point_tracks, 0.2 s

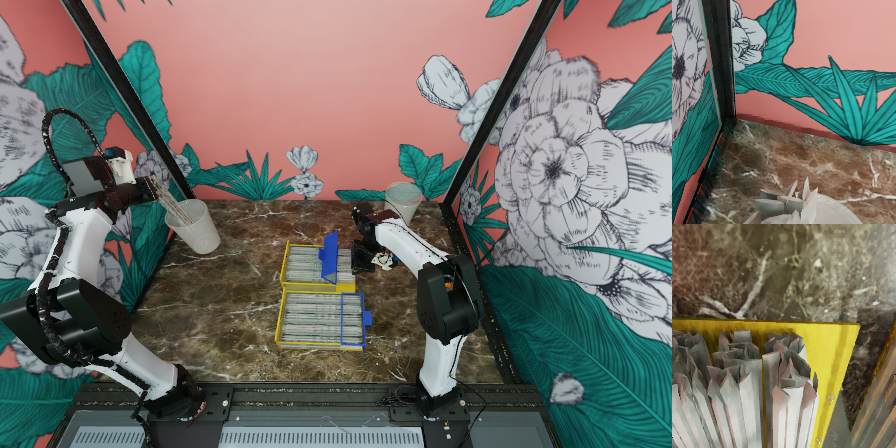R 61 144 799, -26 61 75, -3 77 -64, 26. L -541 -112 729, -8 -35 93, 98 -21 0, 9. Camera 799, 1 -64 -77
0: (368.3, 248.5, 0.710)
1: (354.8, 262.4, 0.814)
2: (355.0, 274.9, 0.785)
10: (122.5, 196.1, 0.617)
11: (156.7, 185.0, 0.729)
12: (147.2, 187.0, 0.729)

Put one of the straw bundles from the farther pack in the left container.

0: (368.3, 248.5, 0.710)
1: (354.8, 262.3, 0.815)
2: (355.0, 275.1, 0.784)
10: (130.2, 206.5, 0.633)
11: (159.3, 191.4, 0.742)
12: (151.6, 192.7, 0.741)
